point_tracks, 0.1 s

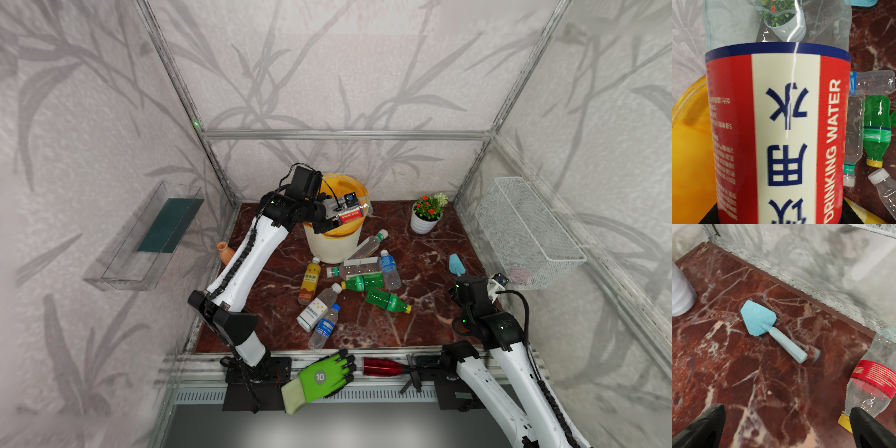R 434 223 747, 49 -8 87, 69 64 -33, 81. L 4 -24 711, 55 6 84, 26 94 -23, 50. Camera 888, 1 -64 -77
0: (473.6, 309.3, 0.643)
1: (459.5, 282.8, 0.764)
2: (487.6, 306.5, 0.730)
10: (312.0, 211.8, 0.611)
11: (340.2, 226.8, 0.703)
12: (334.2, 205.2, 0.719)

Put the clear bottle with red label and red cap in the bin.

0: (474.5, 313.9, 0.660)
1: (468.1, 291.4, 0.777)
2: (491.8, 319.5, 0.733)
10: (308.9, 198.4, 0.619)
11: (338.0, 209.2, 0.714)
12: (331.8, 189.1, 0.722)
